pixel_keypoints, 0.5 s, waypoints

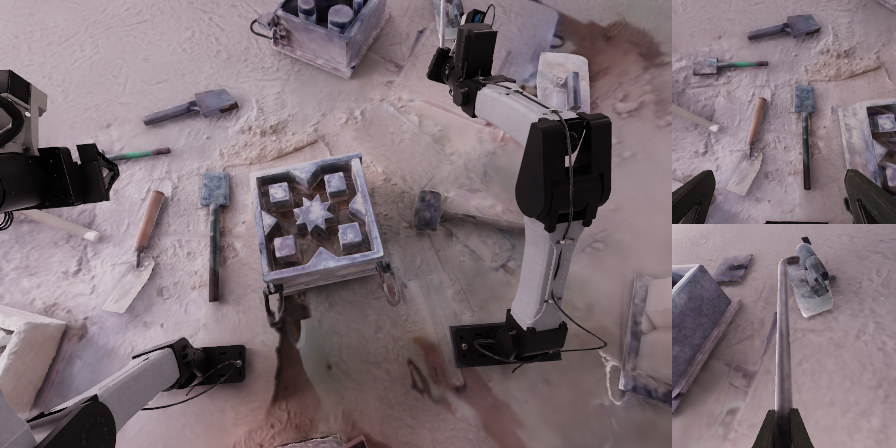R 255 -390 817, -2 -63 77, 96 19 18, 11. L -348 -67 463, -4 -23 97, 99 -10 2, 92. Camera 773, 0 -28 -96

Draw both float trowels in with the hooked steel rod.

R619277527600254525607257523 L161441499285419500201432499
